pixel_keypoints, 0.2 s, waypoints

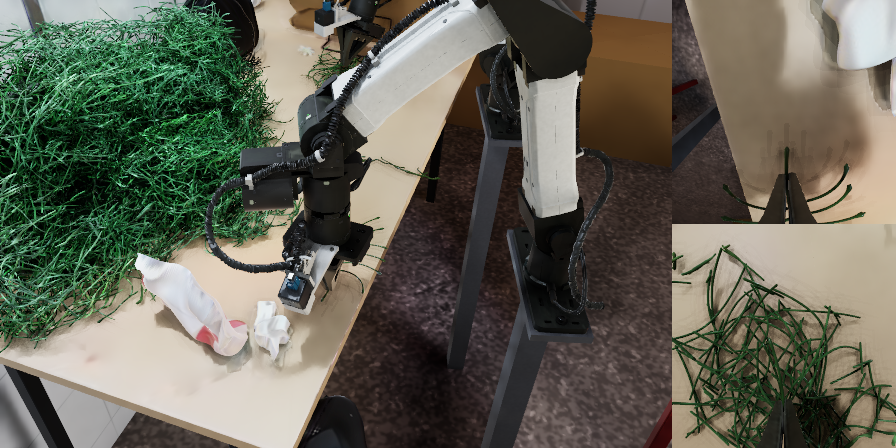R 21 -346 1340, -32 87 38, -66 -49 57, 2. L -8 78 865, 2 76 65, -92 -24 31, 3. Camera 646, 0 -76 -65

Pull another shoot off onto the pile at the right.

R530171499513258500509254497 L492484500487583499500588501
